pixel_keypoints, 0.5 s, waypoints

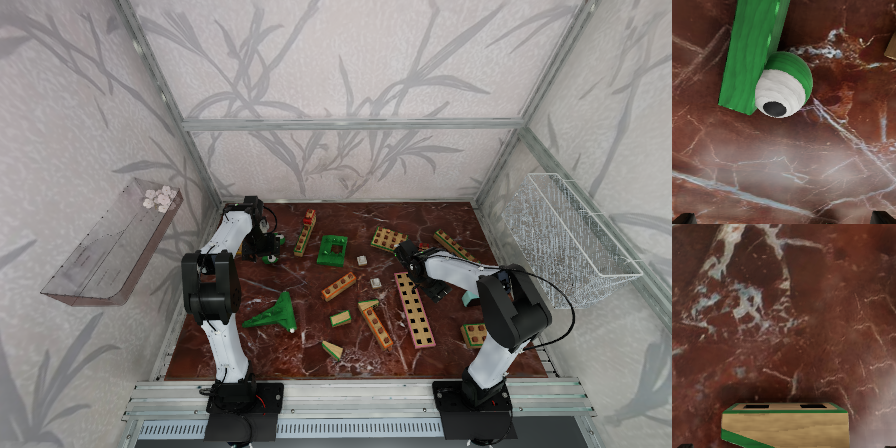R 327 199 918, 51 33 80, 50 64 -58, 84. L -237 113 937, 9 57 82, 99 -14 -1, 76. Camera 886, -1 -64 -77

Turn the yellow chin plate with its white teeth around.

R588578489587570488607604496 L394503570419527569391528568
